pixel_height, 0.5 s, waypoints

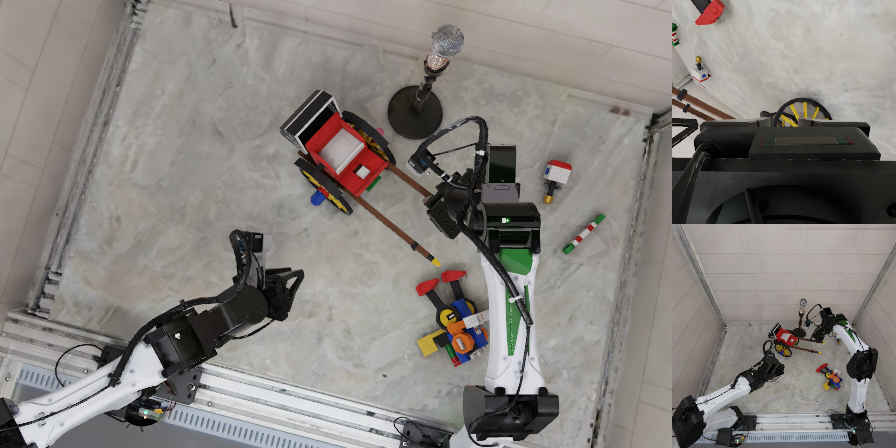R 173 948 174, -32 90 30, -70 0 -72, 30. L -76 975 39, 60 65 47, -78 60 18, 23. Camera 1139, 0 99 13, 100 0 0

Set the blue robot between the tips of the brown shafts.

R434196193501499501499 L329249163490461429499
